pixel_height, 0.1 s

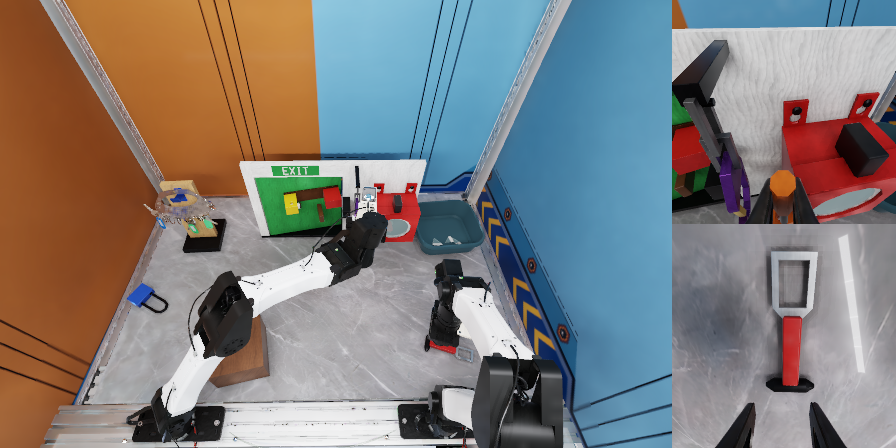R 258 826 309, 6 100 1, -31 2 -95, 39. L 83 641 579, 19 22 96, 98 -1 -19, 14. Camera 888, -1 77 64, 100 1 0

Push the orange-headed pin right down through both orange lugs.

R440337062498500500501 L369210237502499501486
